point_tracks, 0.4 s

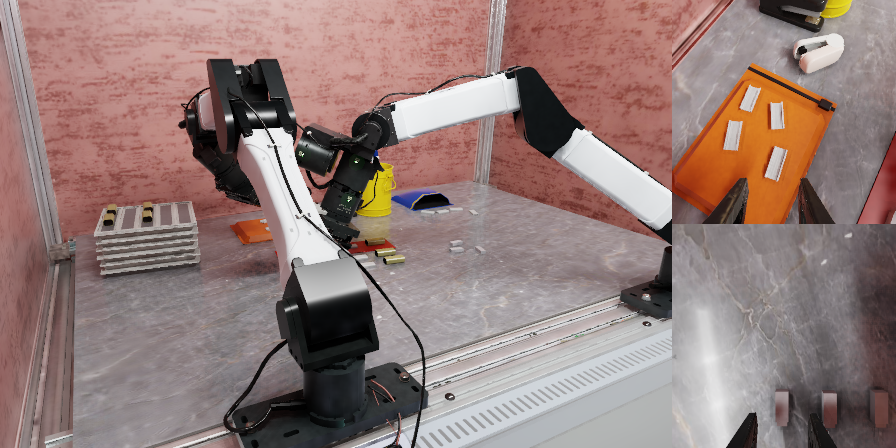R -38 67 808, -40 90 17, -29 -30 91, 36. L -150 -45 1006, 44 50 75, 78 20 -59, 37. Camera 360, 0 -95 -32
0: (342.1, 198.6, 0.787)
1: (317.9, 270.0, 0.782)
2: (309.6, 257.6, 0.833)
10: (229.7, 169.3, 0.916)
11: (273.8, 205.1, 0.989)
12: (255.1, 200.4, 1.022)

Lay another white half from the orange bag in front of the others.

0: (372.9, 176.5, 0.814)
1: (346.6, 244.0, 0.821)
2: (344.4, 233.0, 0.874)
10: (229.7, 169.3, 0.916)
11: (274.1, 205.2, 0.988)
12: (254.8, 200.4, 1.023)
